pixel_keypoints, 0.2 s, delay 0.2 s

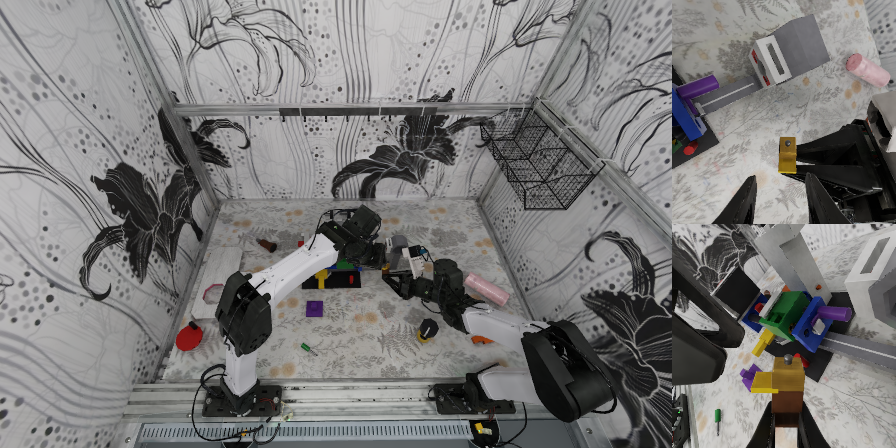R 157 160 854, -79 -17 59, 60 -4 80, 18. L 120 109 823, 53 36 77, 81 4 -58, 34. Camera 895, -1 -64 -77

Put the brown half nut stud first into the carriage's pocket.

R590597500550581508553579492 L523537501552558499535554500
